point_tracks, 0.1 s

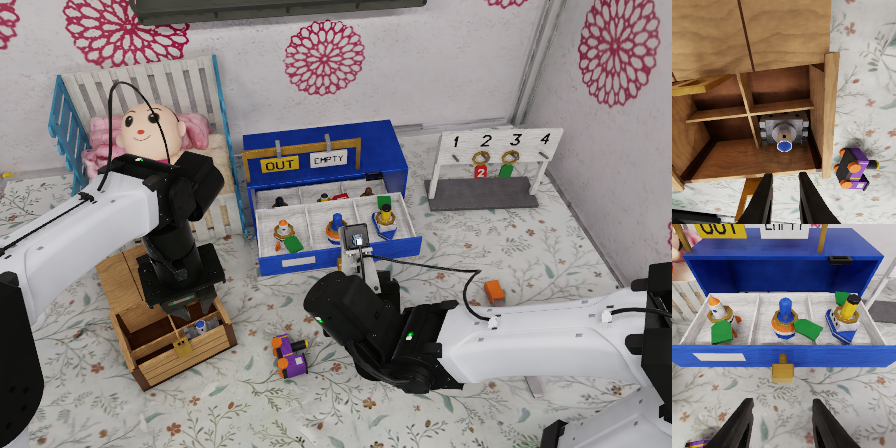R 19 77 743, -16 -37 91, 98 -13 11, 45. L -202 121 747, 0 67 74, 91 -31 28, 21. Camera 745, 0 -66 -76
0: (366.6, 324.4, 0.633)
1: (326.4, 281.4, 0.739)
2: (371.4, 274.8, 0.746)
10: (175.2, 256.5, 0.658)
11: (208.6, 303.6, 0.752)
12: (180.6, 313.8, 0.741)

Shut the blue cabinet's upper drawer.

0: (364.5, 323.3, 0.636)
1: (325.0, 279.7, 0.741)
2: (370.4, 273.4, 0.749)
10: (175.2, 256.6, 0.658)
11: (208.7, 303.7, 0.752)
12: (180.5, 314.0, 0.741)
